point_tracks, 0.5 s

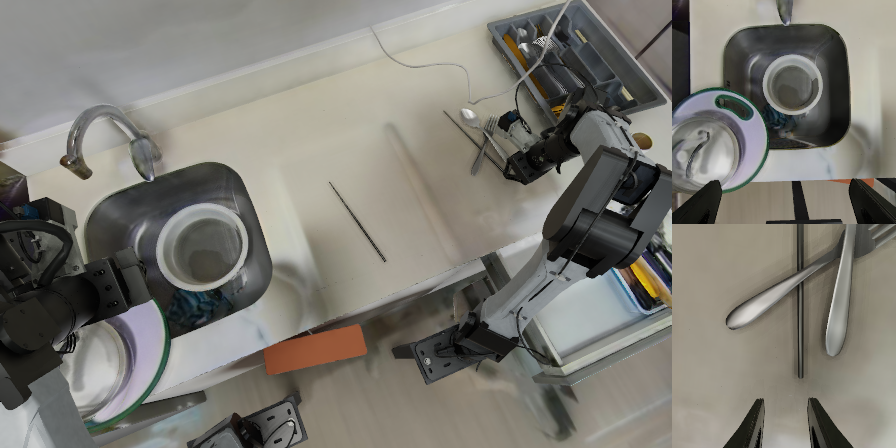R 402 -121 855, -13 16 98, 83 -52 20, 33. L -306 75 502, -17 -11 98, 94 -32 13, 92. Camera 814, 0 -34 -94
0: (550.0, 152.7, 0.738)
1: (505.0, 176.6, 0.850)
2: (522.1, 165.0, 0.861)
10: (55.4, 310.0, 0.384)
11: (147.7, 266.0, 0.509)
12: (61.6, 294.8, 0.494)

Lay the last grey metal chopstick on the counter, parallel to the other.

0: (550.6, 151.6, 0.737)
1: (504.4, 174.9, 0.849)
2: (521.2, 163.3, 0.860)
10: (55.4, 310.0, 0.384)
11: (147.7, 265.9, 0.509)
12: (61.6, 294.7, 0.494)
